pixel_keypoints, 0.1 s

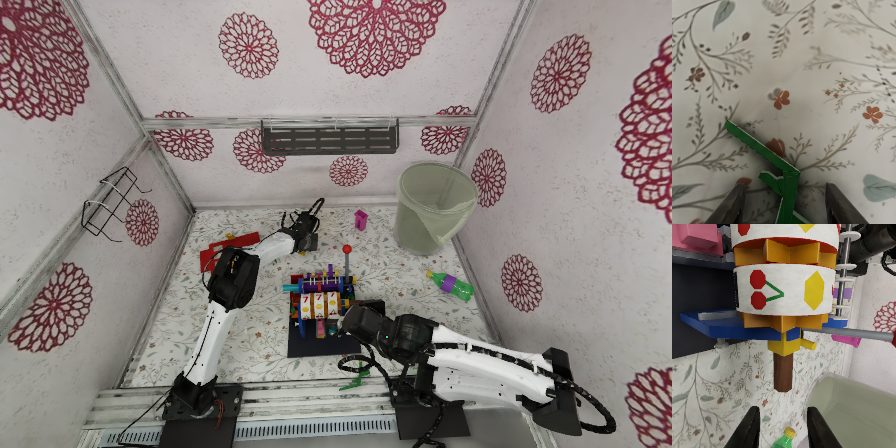R 72 234 724, -20 -6 98, -6 -100 -8, 32. L -117 73 1078, 5 8 100, 100 4 -5, 51. Camera 884, 0 -65 -76

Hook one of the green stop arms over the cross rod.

R542656500527643500526611500 L465524509478524509464523508
